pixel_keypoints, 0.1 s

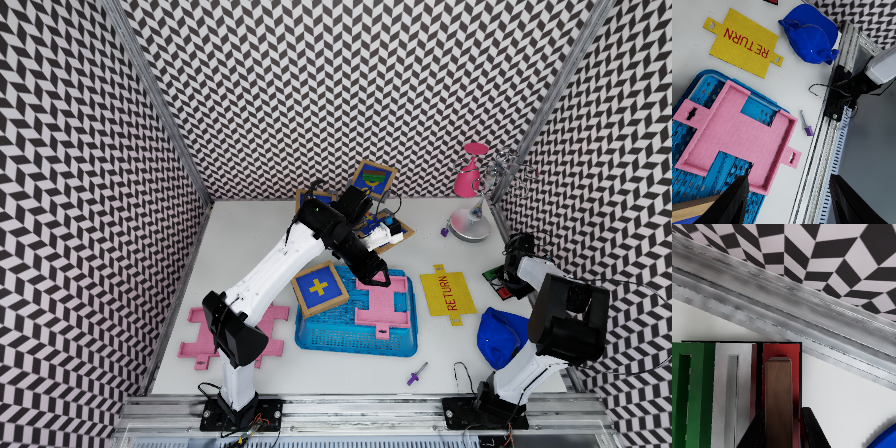R 558 196 946, 46 42 79, 40 70 -60, 23. L 101 118 711, 63 59 51, 32 40 -86, 60. Camera 905, -1 -63 -78

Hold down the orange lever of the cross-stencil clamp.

R679575496674583497684600497 L512533500550589504537563496
